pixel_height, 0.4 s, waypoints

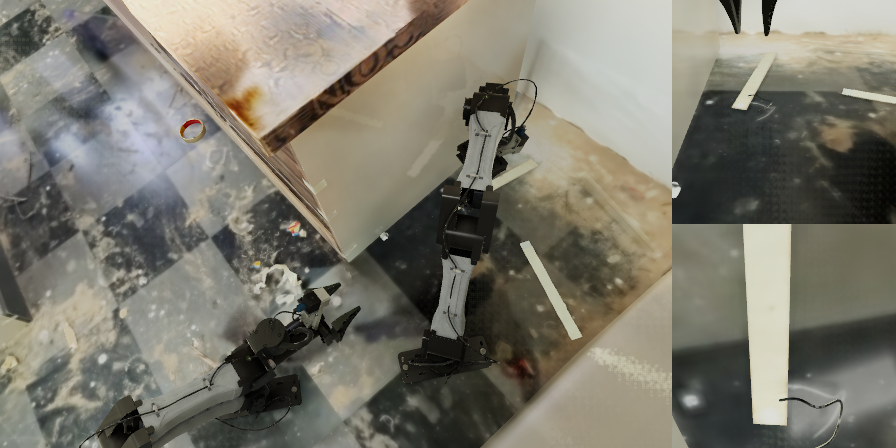R 149 986 579, -1 100 -1, 46 -1 -89, 47. L -166 937 282, 80 14 59, 60 -3 -80, 67. Camera 1107, -18 88 43, 98 20 0

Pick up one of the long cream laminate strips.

R479175121501501500499 L354298165502503501499
